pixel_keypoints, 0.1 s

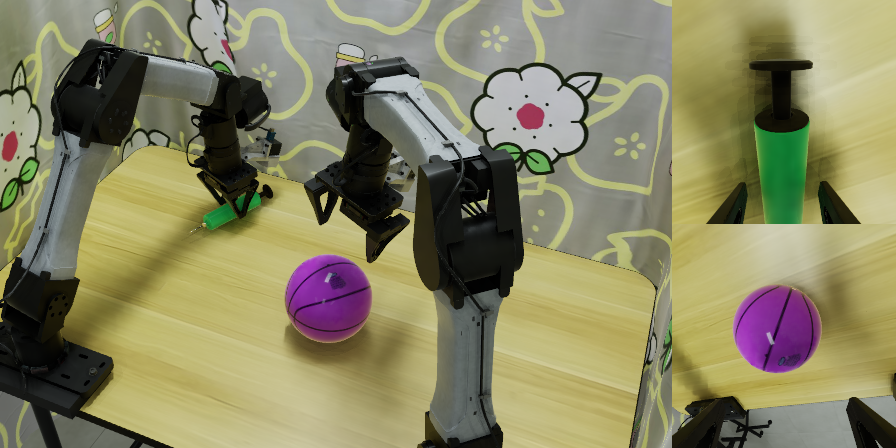R 17 15 1098, -17 74 65, 71 55 -44, 91. L -186 -34 1435, 4 76 65, 67 46 -57, 53. Camera 907, 1 -78 -63

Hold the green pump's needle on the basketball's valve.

R529414500485485499541550501 L389401506409495506387469504
